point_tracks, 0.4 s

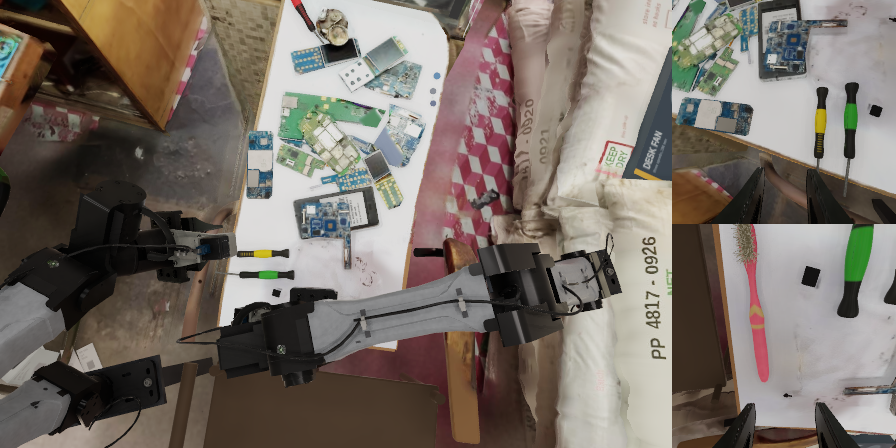R -29 144 749, 7 2 100, 4 -100 2, 43. L -188 23 731, 62 -12 77, 8 99 9, 31. Camera 829, 1 -23 -97
0: (308.4, 329.1, 0.629)
1: (316.9, 333.5, 0.749)
2: (318.6, 294.0, 0.750)
10: (144.1, 250.9, 0.639)
11: (217.8, 254.5, 0.734)
12: (214.3, 222.1, 0.729)

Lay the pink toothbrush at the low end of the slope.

0: (333.4, 333.9, 0.594)
1: (334.5, 337.9, 0.714)
2: (336.7, 296.3, 0.715)
10: (113.5, 251.7, 0.618)
11: (194.5, 255.8, 0.711)
12: (191.6, 222.0, 0.705)
